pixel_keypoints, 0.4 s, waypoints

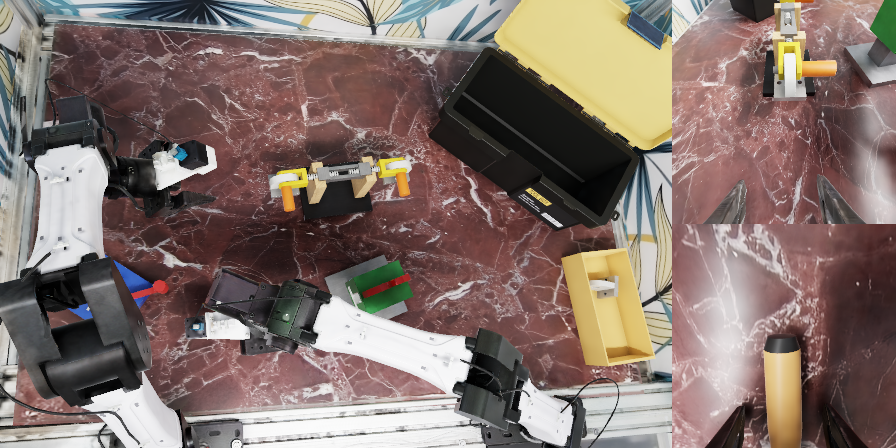R -145 169 814, -40 26 88, -13 -96 23, 54. L -208 -65 762, 69 0 73, 19 96 -19, 51. Camera 857, 17 -24 -96

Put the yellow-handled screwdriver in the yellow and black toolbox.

R434638499415657507414639492 L294431500373469501367410500
